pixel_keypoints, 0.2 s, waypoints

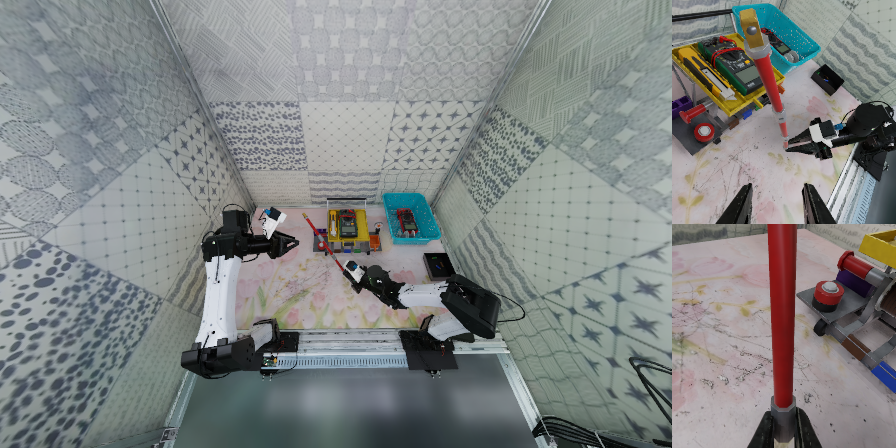R 46 219 837, -73 -15 67, 56 -70 45, 13. L -148 59 646, 79 -3 61, 59 31 -75, 34. Camera 887, 0 -63 -77

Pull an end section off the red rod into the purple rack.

R533590508509578510511573503 L421530500460529506455522494
